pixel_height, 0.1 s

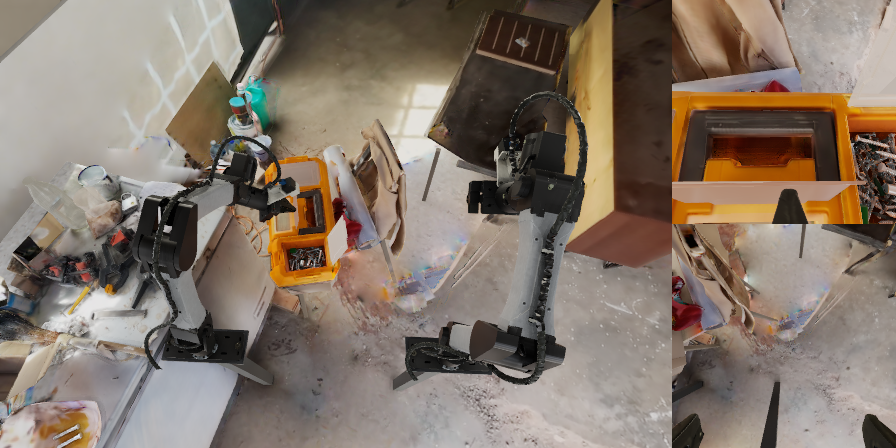R 325 676 416, 3 87 49, 100 -1 -4, 93. L -139 919 537, 76 65 8, 12 -1 -99, 0. Camera 1000, -1 88 47, 100 1 0

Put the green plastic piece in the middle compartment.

R492200324500500500501 L288211082497490502500
